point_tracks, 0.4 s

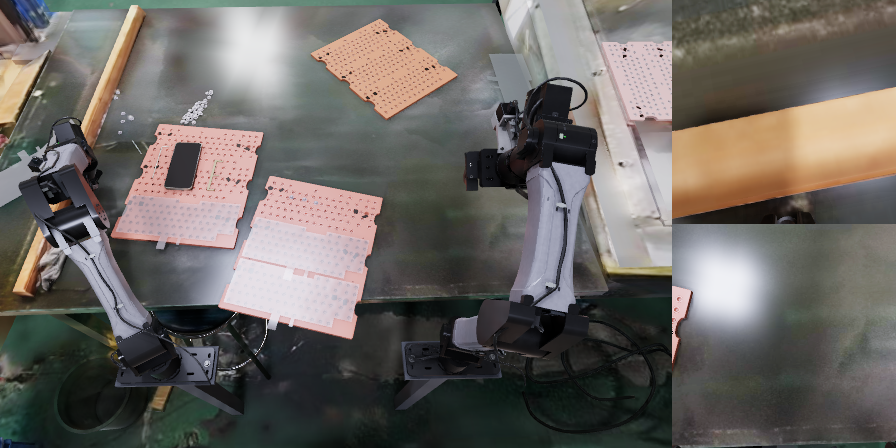R 297 -91 782, -1 5 100, 100 -1 1, 92. L -694 -77 1104, -54 36 76, 18 -83 52, 11. Camera 932, 1 -51 -86
0: (520.7, 164.1, 0.662)
1: (462.5, 176.3, 0.781)
2: (521.0, 176.0, 0.782)
10: (81.6, 175.3, 1.013)
11: (81.5, 190.9, 1.112)
12: (75.7, 200.1, 1.096)

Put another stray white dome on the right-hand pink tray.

0: (520.7, 164.1, 0.662)
1: (462.5, 176.3, 0.781)
2: (520.9, 176.0, 0.782)
10: (75.2, 166.8, 0.980)
11: (74.4, 181.2, 1.079)
12: (69.5, 189.7, 1.066)
